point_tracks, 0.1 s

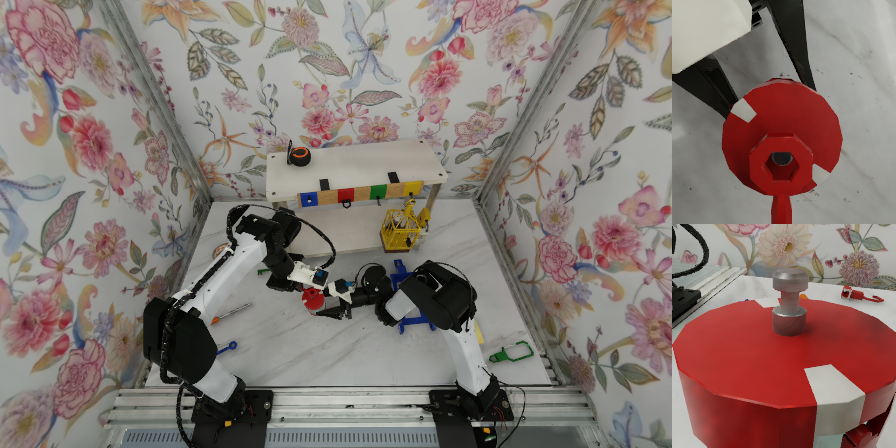R -50 235 843, -98 17 -3, -15 -78 60, 51. L -100 170 773, 31 66 69, -32 75 -58, 7. Camera 878, -1 -64 -77
0: (359.2, 296.7, 0.846)
1: (320.6, 315.9, 0.821)
2: (317.7, 292.8, 0.864)
10: (279.2, 261.8, 0.691)
11: (296.8, 291.6, 0.765)
12: (300.9, 282.7, 0.781)

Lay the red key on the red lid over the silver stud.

0: (359.2, 296.8, 0.846)
1: (319.7, 309.2, 0.833)
2: (318.5, 299.1, 0.852)
10: (279.3, 263.1, 0.694)
11: (297.5, 290.6, 0.772)
12: (300.4, 284.1, 0.784)
